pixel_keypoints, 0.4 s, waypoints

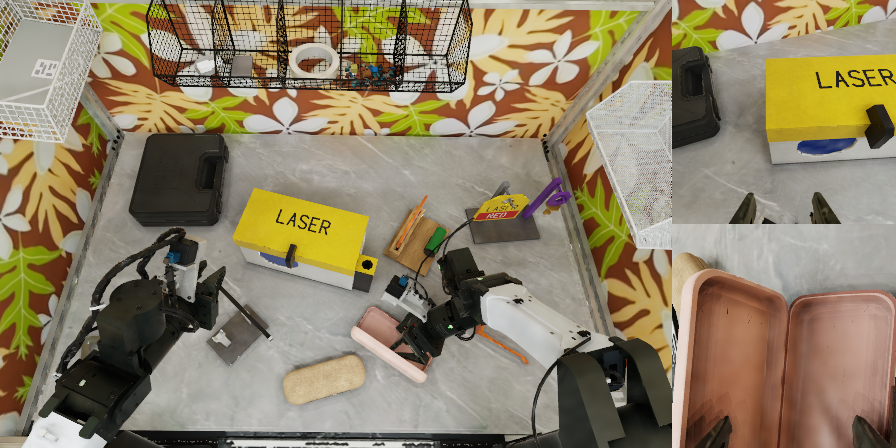R 121 227 773, -68 49 55, 40 -39 83, 70. L -207 77 660, 27 -51 81, 95 29 -13, 32. Camera 834, 1 -46 -89

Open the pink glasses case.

R611644487553700489568650497 L332646500390575501363563500
